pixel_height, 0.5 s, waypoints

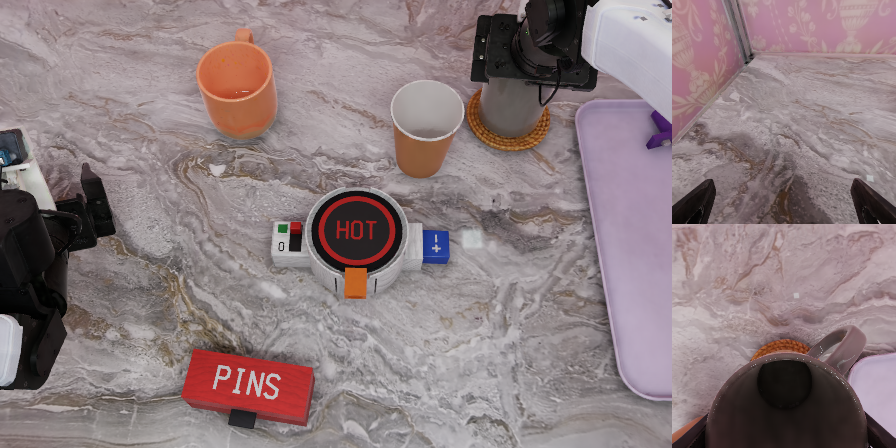R 203 617 508, 9 88 47, 99 -3 -14, 82. L -342 643 375, -28 35 89, 96 10 26, 94. Camera 723, -2 89 45, 100 2 0

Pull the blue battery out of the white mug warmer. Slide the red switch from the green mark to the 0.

R531055140500498501512 L077187083492534504486
